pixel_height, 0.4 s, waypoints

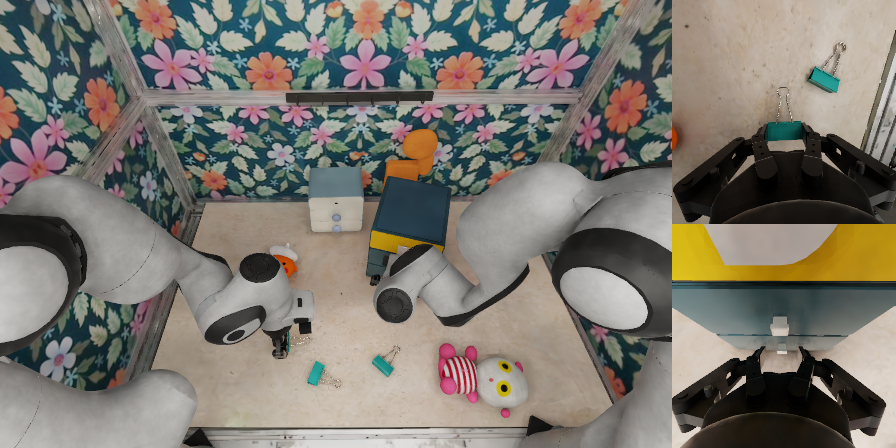R 165 845 499, 18 77 61, 96 0 -28, 51. L -138 836 328, 0 100 -1, 9 -1 -100, 48. Camera 889, -1 76 65, 100 1 0

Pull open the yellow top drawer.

R399276102500500500499 L280333090502501500460
